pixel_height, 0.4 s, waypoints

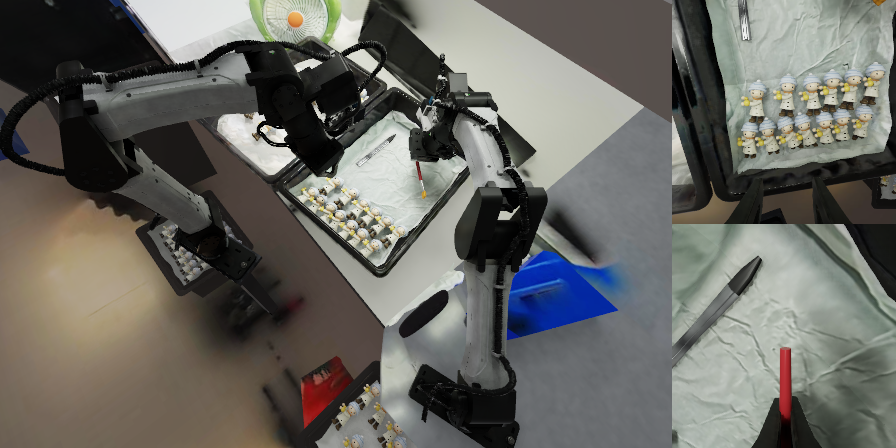R 206 664 512, -22 94 27, 98 22 5, 6. L -19 532 384, 25 96 10, 63 -9 -77, 36. Camera 715, 0 90 43, 100 0 0

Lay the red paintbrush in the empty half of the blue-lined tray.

R410164024499491491494 L313176170506502509501
